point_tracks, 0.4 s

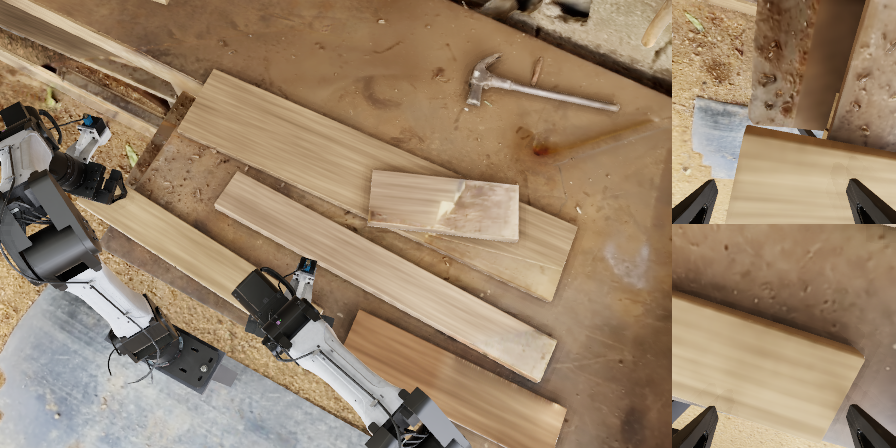R -83 179 1110, -7 13 99, 95 30 3, 95. L -454 -70 1190, 19 20 96, 94 23 -23, 95. Camera 1144, 0 -31 -95
0: (289.9, 325.9, 0.991)
1: (259.5, 314.4, 1.108)
2: (320.4, 333.1, 1.111)
10: (62.3, 170.2, 1.074)
11: (126.3, 194.4, 1.176)
12: (75.3, 181.4, 1.203)

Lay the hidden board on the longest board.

0: (289.7, 325.7, 1.014)
1: (260.0, 314.3, 1.131)
2: (319.7, 332.7, 1.134)
10: (72.4, 176.2, 1.094)
11: (134.2, 199.7, 1.196)
12: (83.7, 186.7, 1.222)
